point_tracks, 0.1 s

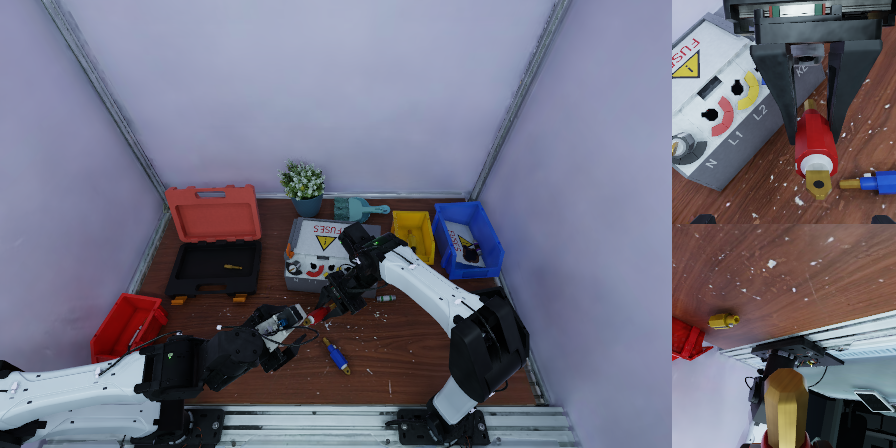R -30 206 746, -64 66 39, 59 75 -31, 26. L -94 210 669, 57 -18 80, 59 77 -24, 68. Camera 877, -1 -64 -77
0: (357.6, 281.5, 0.699)
1: (317.7, 303.8, 0.753)
2: (329.1, 320.2, 0.739)
10: (245.9, 352.9, 0.573)
11: (303.0, 341.7, 0.659)
12: (279.7, 306.5, 0.680)

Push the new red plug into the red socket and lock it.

0: (355.7, 278.0, 0.696)
1: (315.4, 301.6, 0.744)
2: (323.9, 314.1, 0.735)
10: (245.9, 353.0, 0.573)
11: (303.1, 342.0, 0.658)
12: (279.7, 306.5, 0.680)
